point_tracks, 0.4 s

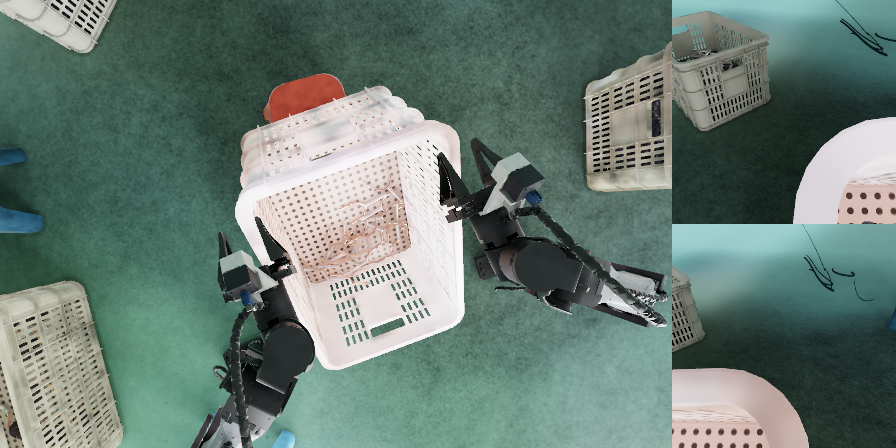R 182 -104 484, -41 -91 8, 91 -40 9, 54. L -140 12 489, -40 -91 11, 92 -40 4, 55. Camera 985, 5 6 -100
0: (496.4, 227.8, 0.474)
1: (437.5, 163.3, 0.480)
2: (481.7, 144.0, 0.487)
10: (272.3, 307.9, 0.476)
11: (265.0, 222.2, 0.490)
12: (218.3, 242.2, 0.487)

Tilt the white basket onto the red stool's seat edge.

0: (518.7, 248.5, 0.454)
1: (457.5, 179.6, 0.460)
2: (509.3, 158.5, 0.463)
10: (276.9, 343.6, 0.445)
11: (274.7, 249.8, 0.454)
12: (219.4, 270.6, 0.451)
